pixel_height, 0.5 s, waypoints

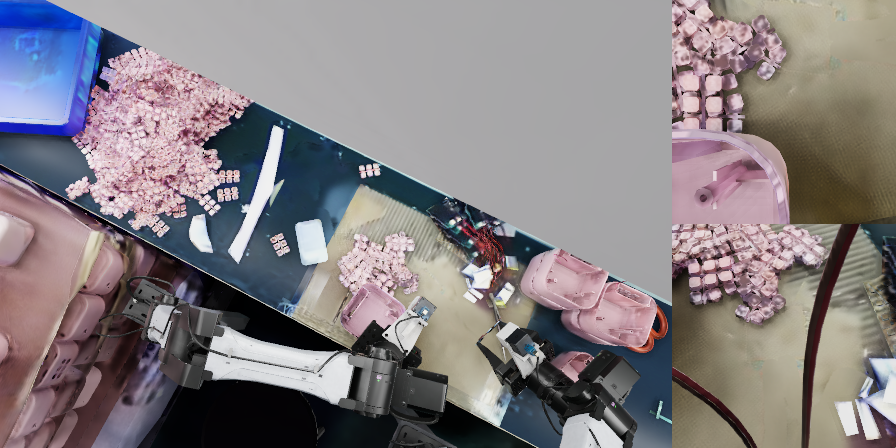R 288 884 -26, -53 60 60, 75 0 66, 53. L 104 875 -19, 25 89 37, 78 3 -62, 3. Camera 1014, 0 98 21, 100 0 0

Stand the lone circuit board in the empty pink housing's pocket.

R502332155519519514497 L417348112508498501497
